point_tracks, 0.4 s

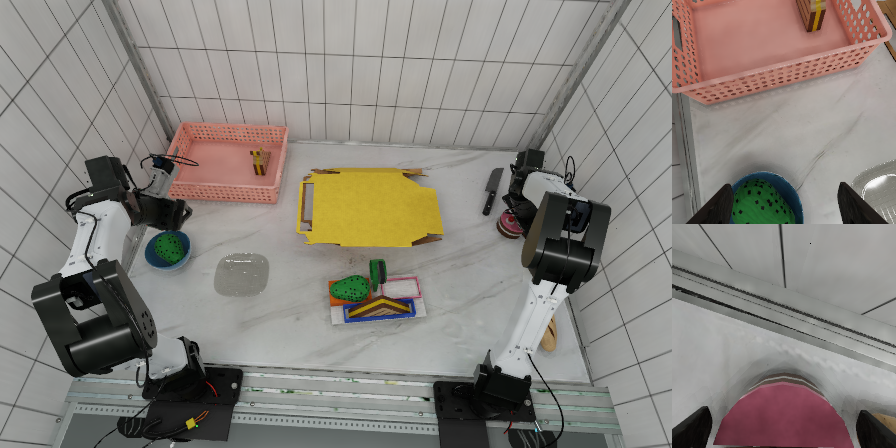R 517 -9 994, 49 36 79, 26 81 -53, 90. L -372 -35 860, 19 -7 98, 95 26 -16, 74. Camera 856, 1 -56 -83
0: (524.9, 202.7, 0.899)
1: (518.2, 204.8, 1.023)
2: (540.2, 237.7, 0.965)
10: (139.2, 211.0, 0.743)
11: (193.7, 214.1, 0.853)
12: (158.1, 203.9, 0.868)

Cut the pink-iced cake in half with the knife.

0: (523.2, 204.4, 0.905)
1: (515.7, 207.1, 1.030)
2: (538.0, 239.6, 0.971)
10: (139.2, 211.1, 0.743)
11: (193.8, 214.2, 0.853)
12: (158.0, 203.9, 0.868)
